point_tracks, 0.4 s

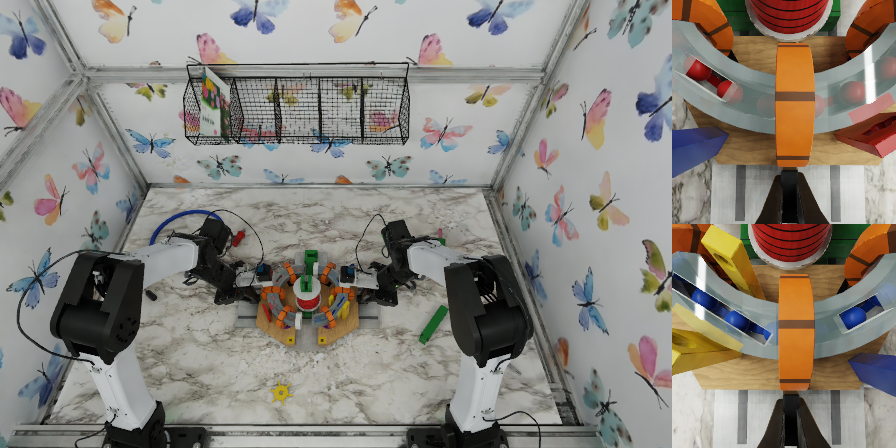R 72 184 934, -50 54 68, 1 -78 62, 10. L -211 183 934, 49 55 67, -1 77 -63, 10. Camera 883, 0 -63 -78
0: (393.9, 276.3, 0.853)
1: (365.0, 302.9, 0.924)
2: (364.5, 292.1, 0.943)
10: (218.1, 274.8, 0.854)
11: (250.9, 302.4, 0.925)
12: (252.7, 291.6, 0.944)

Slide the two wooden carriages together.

0: (386.3, 275.9, 0.853)
1: (358.0, 300.8, 0.928)
2: (357.7, 293.6, 0.940)
10: (224.5, 274.8, 0.853)
11: (257.3, 300.4, 0.927)
12: (258.4, 293.2, 0.940)
